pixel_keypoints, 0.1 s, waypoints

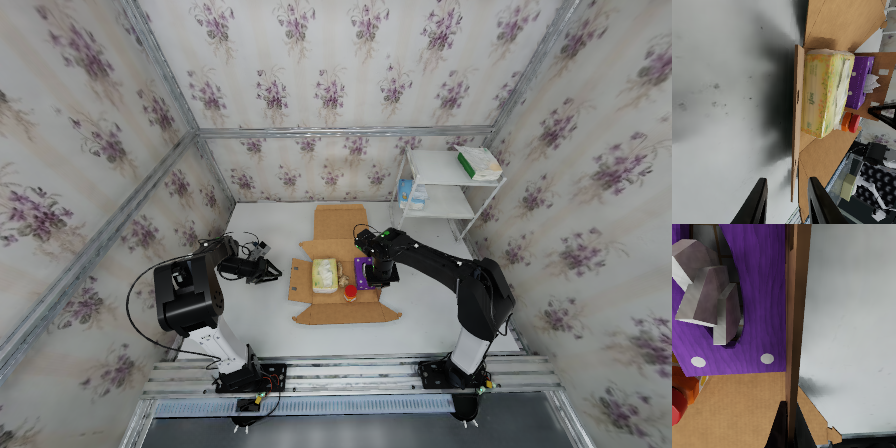R 153 217 744, 7 69 72, 100 -7 -3, 3. L -217 187 770, 77 35 54, 63 -51 -58, 29. Camera 788, 1 -64 -77

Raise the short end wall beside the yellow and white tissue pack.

R546564500541592500545591500 L412566528447573512444579506
